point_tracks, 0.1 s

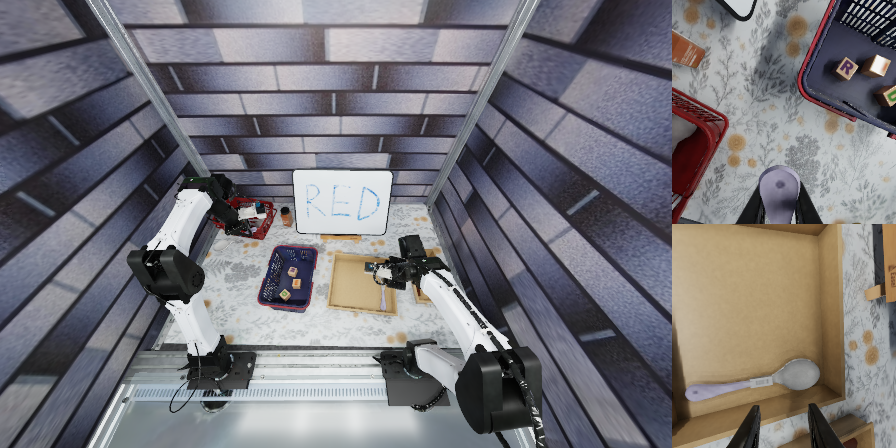R 176 186 722, -29 30 91, 16 -92 36, 35. L -329 31 746, 27 54 80, 34 72 -60, 22. Camera 799, 0 -63 -77
0: (403.8, 272.0, 0.613)
1: (383.5, 282.3, 0.712)
2: (384.7, 267.0, 0.732)
10: (226.4, 214.0, 0.650)
11: (249.6, 236.5, 0.733)
12: (248.8, 228.3, 0.758)

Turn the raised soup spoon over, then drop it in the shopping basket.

0: (399.5, 269.2, 0.624)
1: (384.6, 284.0, 0.718)
2: (385.3, 269.4, 0.743)
10: (227.0, 214.7, 0.667)
11: (245.1, 236.6, 0.755)
12: (245.5, 232.6, 0.767)
